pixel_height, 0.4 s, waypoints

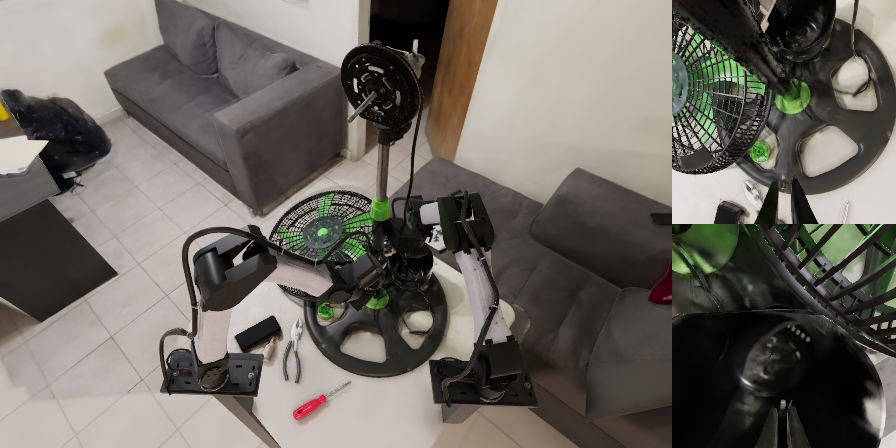R 222 1045 710, -11 99 11, -23 -13 96, 5. L 43 879 492, 27 83 49, 68 20 -71, 7. Camera 1200, -2 78 63, 100 3 0

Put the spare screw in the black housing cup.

R408263124494500501497 L365299266484495505497
